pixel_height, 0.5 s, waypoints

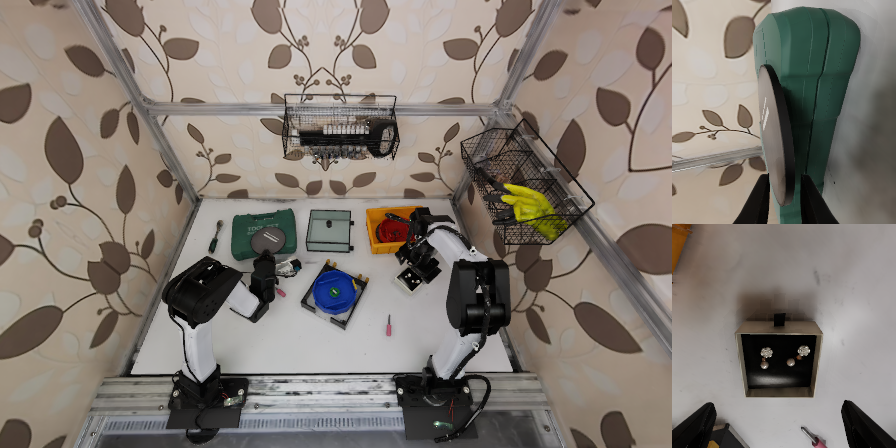R 255 802 452, 0 100 1, 65 1 -76, 92. L -241 825 529, -17 28 94, 6 96 -27, 23. Camera 885, 0 78 63, 100 0 0

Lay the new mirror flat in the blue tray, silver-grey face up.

R413272082500500500501 L268253058500503499501
